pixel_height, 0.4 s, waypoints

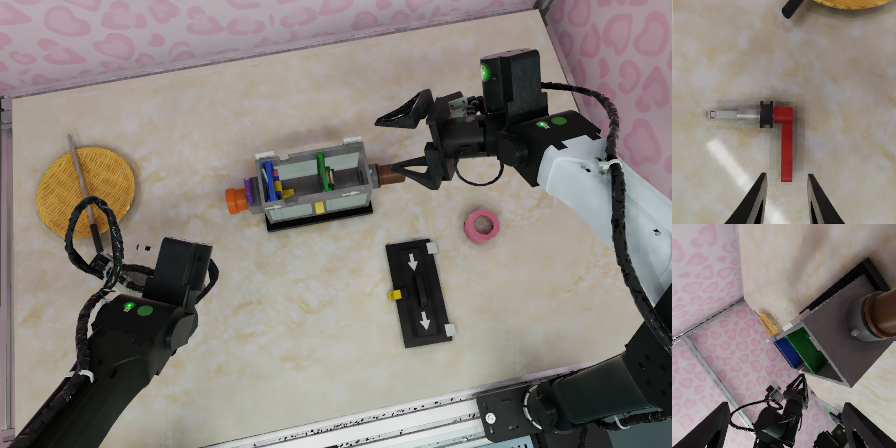R 85 588 293, -85 51 15, 36 76 -54, 79. L -277 701 83, -43 86 27, 52 -1 86, 28. Camera 767, 0 96 28, 100 0 0

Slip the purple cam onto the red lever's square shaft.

R391145179500500500499 L162290021498501501501
